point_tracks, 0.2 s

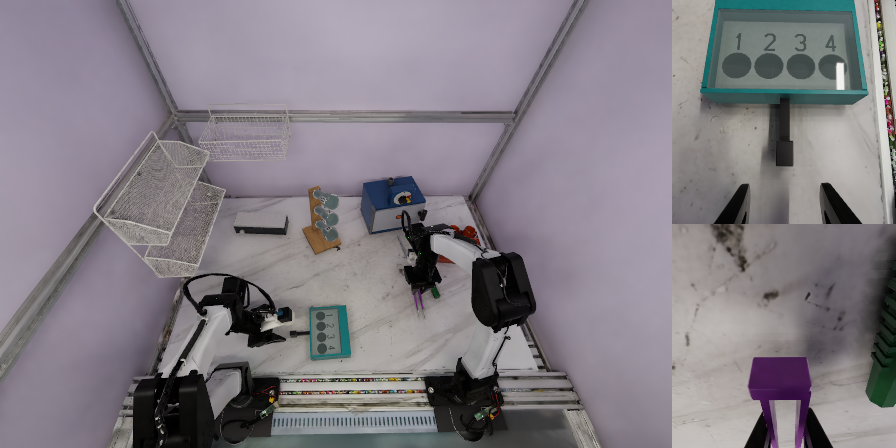R 265 219 906, -1 78 63, 100 -3 6, 20. L -158 311 801, 64 44 63, 8 77 -63, 42. Camera 882, 1 -63 -78
0: (424.8, 265.9, 0.830)
1: (411.0, 291.0, 0.905)
2: (422.9, 290.5, 0.907)
10: (246.7, 322.1, 0.725)
11: (281.1, 342.4, 0.781)
12: (282.0, 320.6, 0.820)

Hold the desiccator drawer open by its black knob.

0: (431.9, 266.9, 0.776)
1: (414.2, 283.6, 0.875)
2: (426.4, 283.1, 0.876)
10: (246.8, 322.0, 0.725)
11: (281.1, 342.4, 0.781)
12: (282.0, 320.6, 0.820)
